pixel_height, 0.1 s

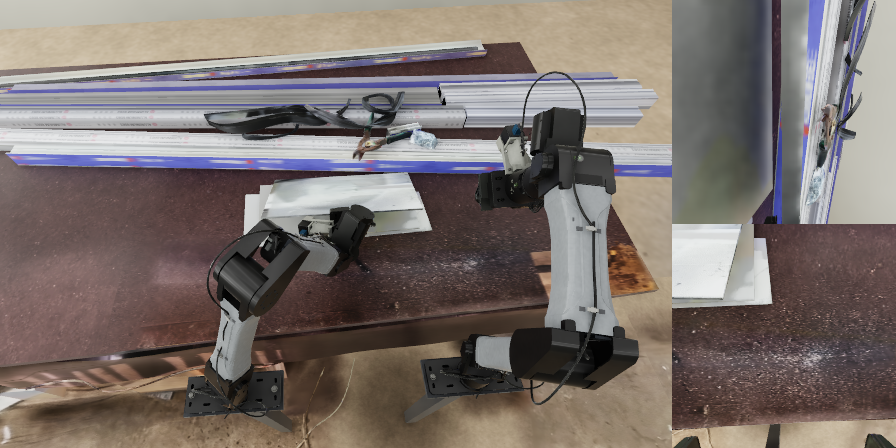R 312 601 446, -3 88 48, 100 0 6, 76. L 7 832 565, -3 46 89, -5 -89 46, 4. Camera 970, -1 84 53, 100 1 0

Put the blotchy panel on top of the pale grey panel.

R498195369500500500501 L339210144504493504496
